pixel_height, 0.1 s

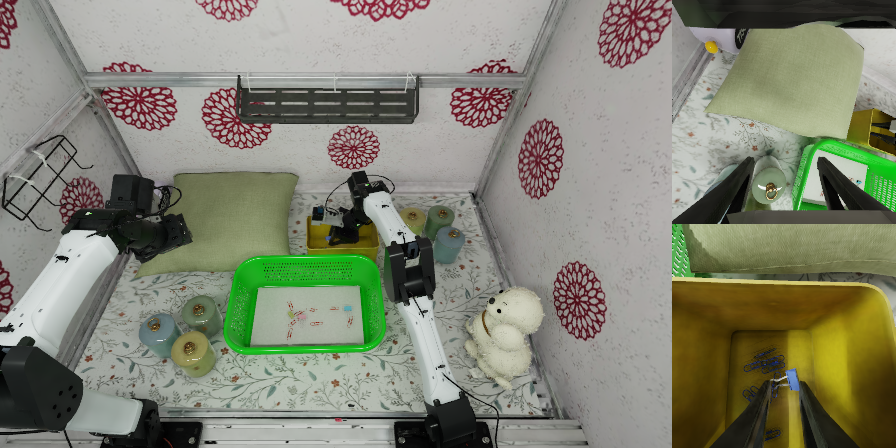R -7 810 663, -55 83 6, 0 -7 100, 30. L -370 628 505, 2 84 55, 91 -24 33, 70. Camera 861, 0 75 67, 100 -1 0

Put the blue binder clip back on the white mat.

R332237068498499501495 L175241233500500500501
